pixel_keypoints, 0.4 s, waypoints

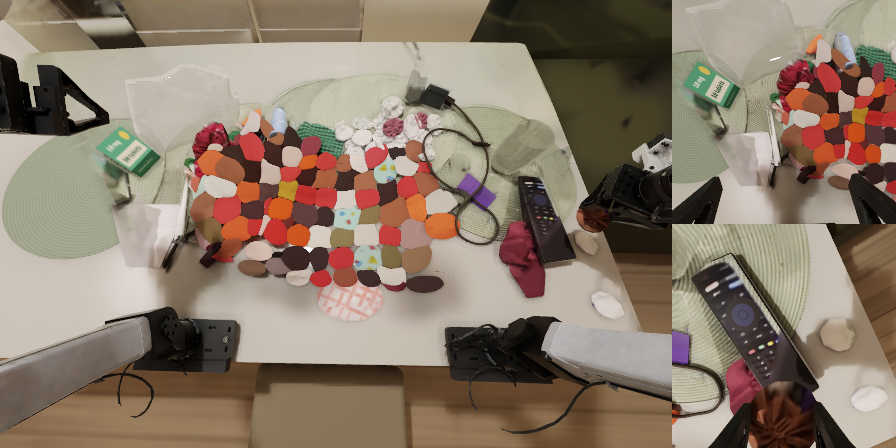R 494 -27 463, 11 22 97, 85 48 -21, 45. L -342 -135 307, 2 -17 98, 100 4 -1, 95. Camera 557, -1 -34 -94

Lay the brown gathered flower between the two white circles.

R865545592778539569810564571 L098276499273340500179335500
